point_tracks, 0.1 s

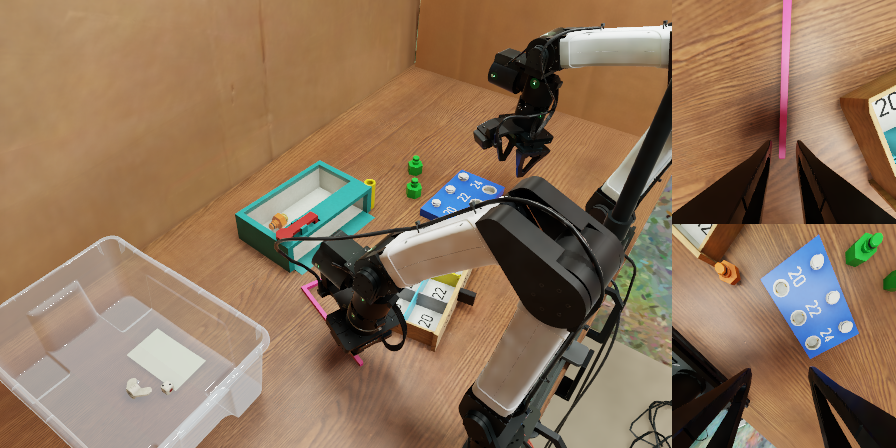R 364 -124 1111, -8 77 63, -33 -62 71, 59. L 32 200 898, -13 59 79, 84 -35 41, 26. Camera 779, 0 -75 -66
0: (530.4, 111.6, 1.035)
1: (523.5, 174.7, 1.082)
2: (501.8, 154.0, 1.139)
10: (368.4, 310.0, 0.803)
11: (366.7, 337.6, 0.907)
12: (343.7, 349.8, 0.889)

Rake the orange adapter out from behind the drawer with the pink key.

0: (530.4, 111.7, 1.035)
1: (523.6, 174.8, 1.083)
2: (501.7, 153.9, 1.139)
10: (372.6, 312.2, 0.796)
11: (367.4, 334.2, 0.905)
12: (344.2, 346.3, 0.887)
